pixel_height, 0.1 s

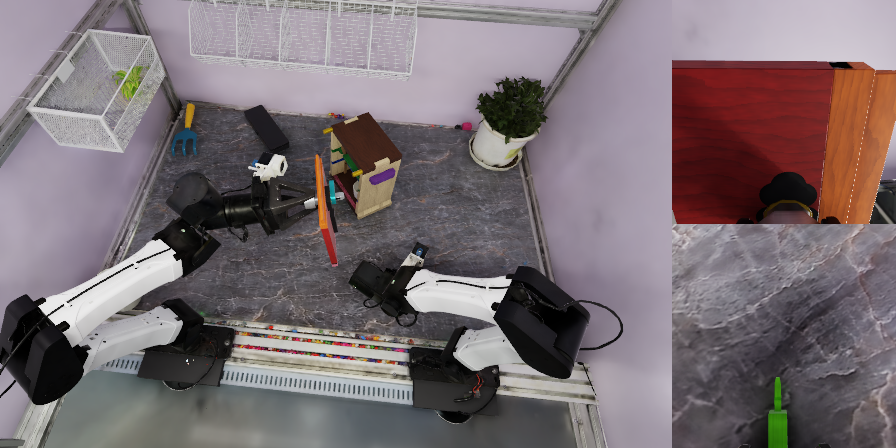R 193 857 327, 32 79 52, 86 -2 -50, 25. L -36 538 358, 99 -14 9, -14 -99 0, 28. Camera 888, 2 87 50, 100 -2 0

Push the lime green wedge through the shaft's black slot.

R404282021501499503499 L309200350500500500472
